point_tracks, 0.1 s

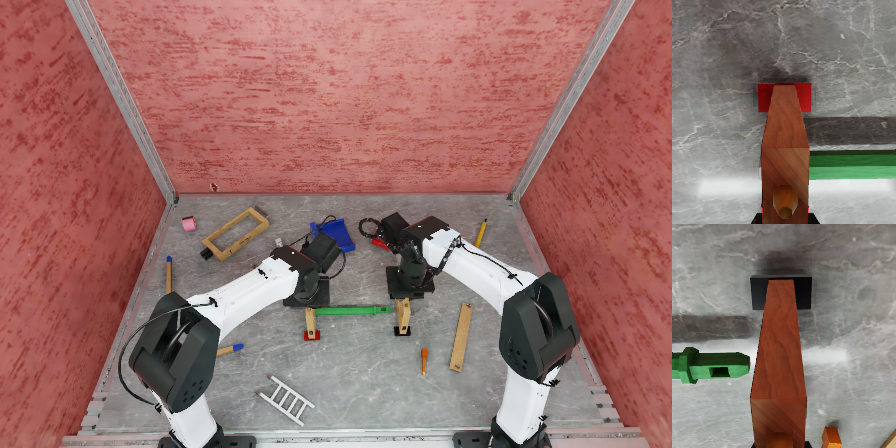R 165 176 863, 1 63 78, 100 -2 0, 16. L -64 183 867, 2 41 91, 100 -3 -1, 16. Camera 885, 1 -64 -77
0: (412.0, 270.9, 0.769)
1: (397.0, 297.0, 0.863)
2: (411.8, 296.7, 0.863)
10: (304.8, 287.1, 0.758)
11: (317.2, 299.3, 0.867)
12: (302.4, 299.7, 0.867)

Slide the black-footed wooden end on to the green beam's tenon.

0: (410.6, 272.1, 0.780)
1: (398.1, 298.5, 0.872)
2: (406.2, 298.5, 0.873)
10: (304.8, 287.2, 0.758)
11: (313.9, 299.5, 0.867)
12: (305.7, 299.7, 0.867)
